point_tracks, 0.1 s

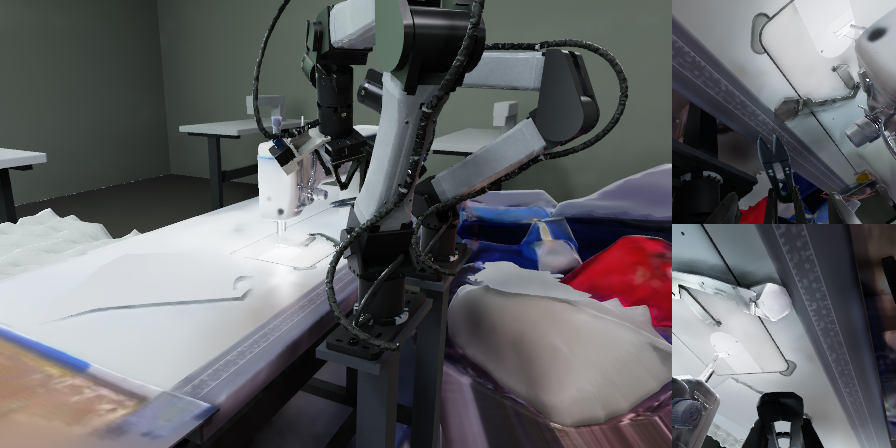R 60 -56 931, -41 86 29, 58 49 -65, 21. L 1 -84 869, 1 78 62, -47 -54 70, 52. Camera 332, 1 -96 -27
0: (396.4, 135.4, 0.897)
1: (361.2, 189.2, 0.945)
2: (374.7, 199.0, 0.918)
10: (335.3, 113.0, 0.794)
11: (327.0, 166.7, 0.894)
12: (346.2, 186.3, 0.844)

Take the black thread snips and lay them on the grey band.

0: (397.1, 134.9, 0.897)
1: (363.9, 189.3, 0.946)
2: (372.8, 196.4, 0.927)
10: (338.3, 121.4, 0.808)
11: (332.4, 173.5, 0.908)
12: (354.4, 191.1, 0.861)
